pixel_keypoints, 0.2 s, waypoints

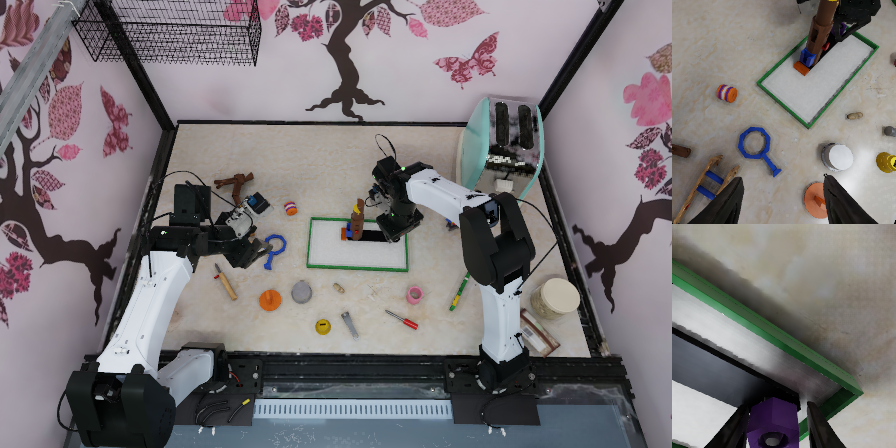R 158 28 1010, 1 51 86, 83 -48 27, 42. L -166 32 831, 53 1 85, 63 66 -40, 58. Camera 918, 0 -49 -87

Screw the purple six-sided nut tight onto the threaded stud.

R564478495548524495569503498 L381524500433538501415505498
